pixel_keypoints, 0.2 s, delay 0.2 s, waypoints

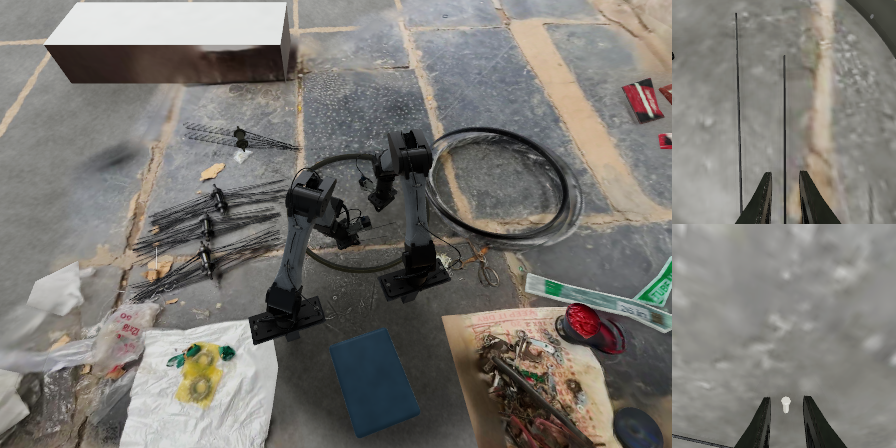R 176 -65 1389, 0 54 84, 72 -59 37, 27. L 77 60 1304, 63 31 71, 21 82 -54, 23. Camera 1143, 0 -54 -84

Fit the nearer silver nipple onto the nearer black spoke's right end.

R547449501541480502547474498 L500510500521529504519520497
